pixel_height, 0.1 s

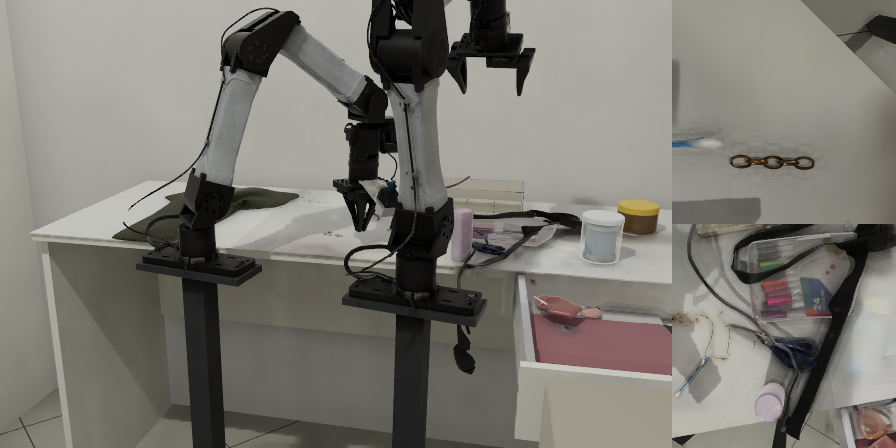R 275 109 1232, 19 87 45, 92 1 -40, 95. L 49 384 1306, -4 100 -1, -89 -4 -46, 9. Camera 429, 0 28 96, 100 0 0

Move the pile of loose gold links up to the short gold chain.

R492087320 L364222051501502497497
